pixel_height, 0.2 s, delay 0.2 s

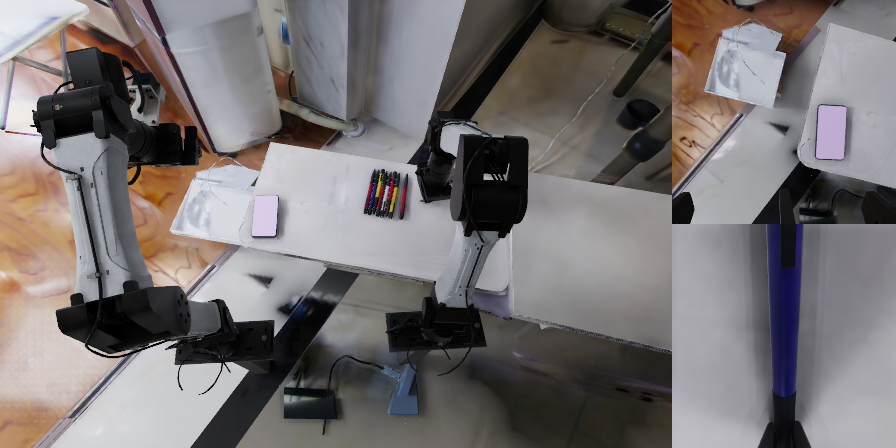R 227 827 502, -1 100 -1, 12 -1 -99, 9. L -306 537 423, -1 88 47, 100 -2 4, 95. Camera 841, -1 89 46, 100 1 0

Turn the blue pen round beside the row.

R428198014500500500515 L171154304
